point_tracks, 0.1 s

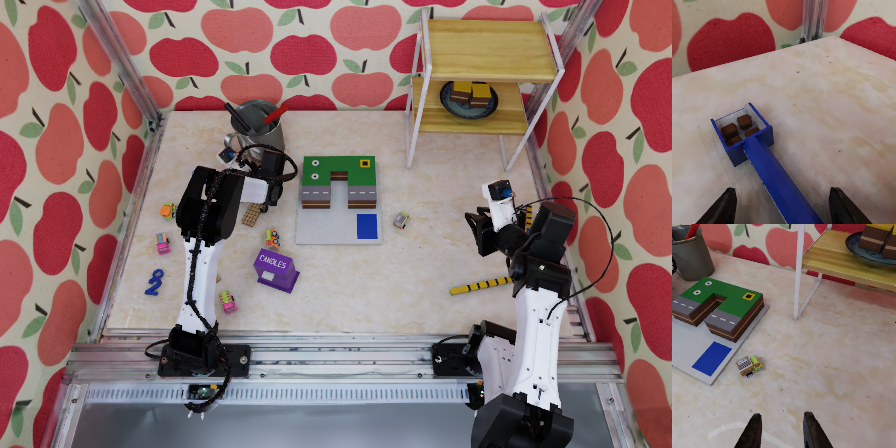R 296 -19 867, -36 -47 81, 91 -37 19, 27. L -309 -137 1164, -78 -27 56, 54 -74 40, 61. Camera 968, -1 -48 -87
0: (516.0, 243.7, 0.770)
1: (466.1, 218.9, 0.862)
2: (485.0, 210.8, 0.871)
10: (255.9, 185.2, 1.097)
11: (236.7, 166.1, 1.181)
12: (218.1, 185.8, 1.148)

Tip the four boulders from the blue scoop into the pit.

0: (515.9, 243.7, 0.770)
1: (465.9, 219.0, 0.862)
2: (485.0, 210.8, 0.872)
10: (255.9, 185.2, 1.097)
11: (236.0, 166.8, 1.179)
12: (218.8, 185.1, 1.149)
